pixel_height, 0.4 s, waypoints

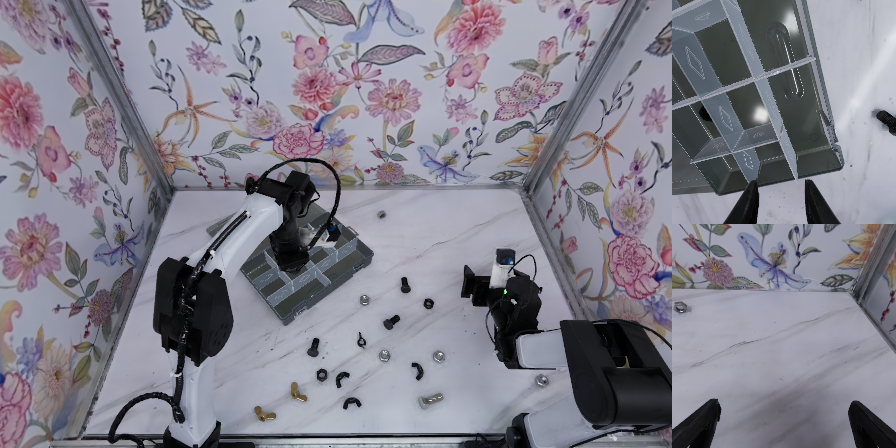R 355 774 504, 6 31 95, 100 -4 -5, 94. L -105 731 497, 2 100 7, 36 6 -93, 35. Camera 870, -1 76 64, 100 1 0

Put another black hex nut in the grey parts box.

R487271096 L315325110498559503506
